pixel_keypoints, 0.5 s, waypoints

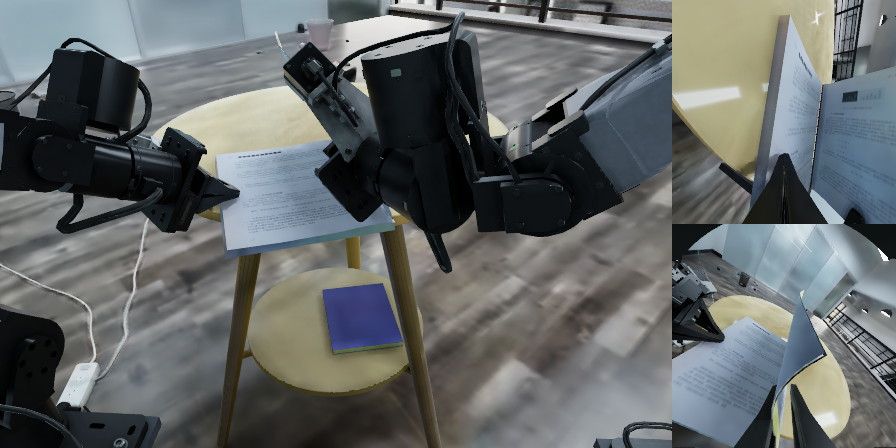R 12 -85 491, -33 -34 88, 73 -69 1, 15. L -133 -42 586, 59 8 80, 42 -88 -22, 0. Camera 290, -3 -85 -52

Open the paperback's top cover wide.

R640388519560366511585367530 L305434502396451501390472500
